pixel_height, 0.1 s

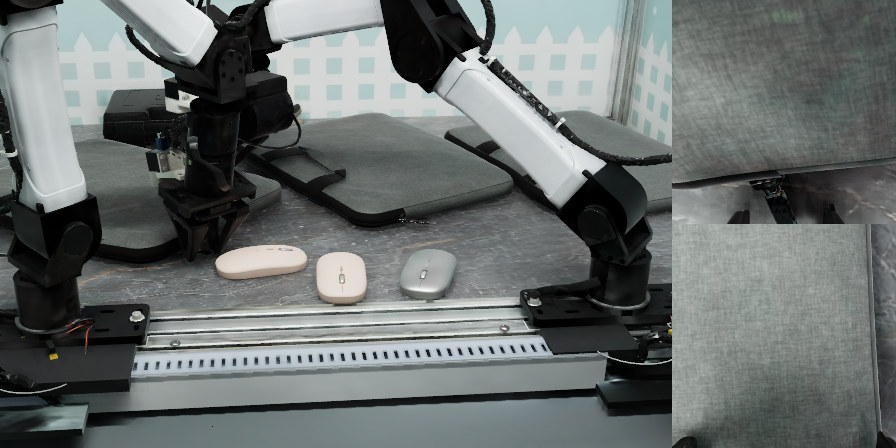R -177 457 1241, -33 90 27, 60 -3 80, 78. L -164 484 1027, -14 98 15, 74 1 67, 34. Camera 502, 0 40 91, 100 0 0

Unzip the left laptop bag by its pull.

R215187017495498496501 L199251016499500501483
